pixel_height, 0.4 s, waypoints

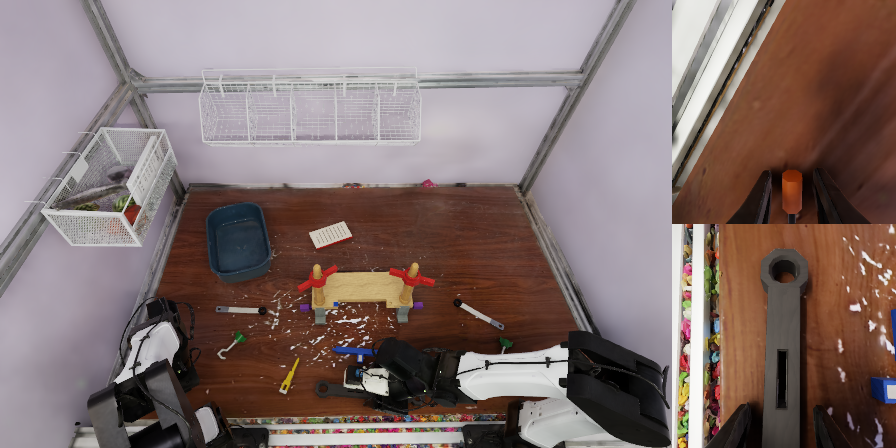R 72 871 222, -57 82 5, 8 -1 100, 42. L -356 872 237, -21 97 -14, -56 0 83, 32. Camera 886, 0 78 63, 100 0 0

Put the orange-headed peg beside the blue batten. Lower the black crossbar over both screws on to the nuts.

R369393014500501500497 L179386014500500500497
